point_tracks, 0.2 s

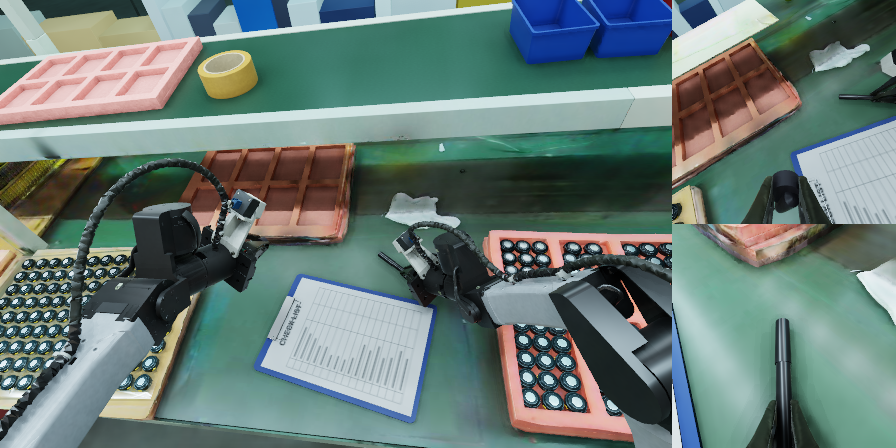R 155 105 802, -44 -4 90, 73 -59 34, 12. L -134 34 638, 46 -23 86, 81 50 -30, 19. Camera 708, -15 -64 -75
0: (446.2, 282.2, 0.695)
1: (402.1, 277.1, 0.797)
2: (411.8, 267.9, 0.807)
10: (205.9, 266.7, 0.535)
11: (267.4, 249.7, 0.632)
12: (250.3, 237.9, 0.644)

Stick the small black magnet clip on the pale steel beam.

0: (448.9, 283.6, 0.700)
1: (405.7, 275.9, 0.803)
2: (413.5, 268.8, 0.811)
10: (215.6, 246.8, 0.524)
11: (264.2, 208.4, 0.616)
12: (253.7, 204.6, 0.620)
